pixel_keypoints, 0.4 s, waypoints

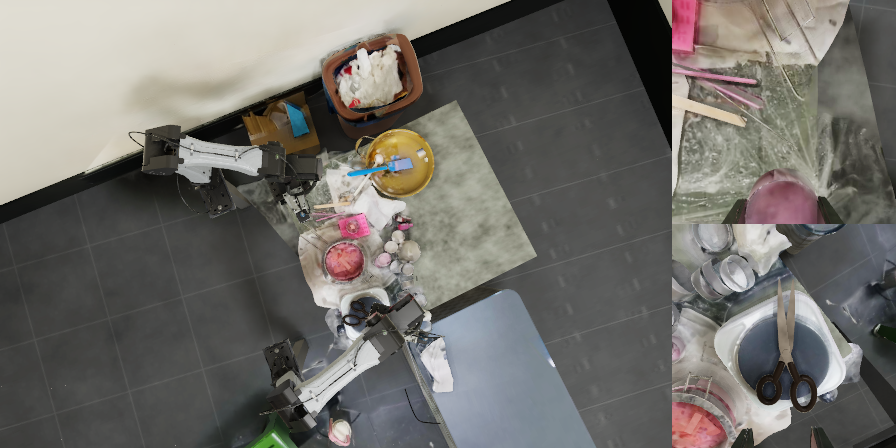R 114 254 1298, 6 10 99, -25 96 -9, 32. L -111 -72 1395, 14 38 92, -91 42 -4, 36. Camera 1489, 0 -7 -100

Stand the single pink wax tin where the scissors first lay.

R545654500 L443428554450459550456456549
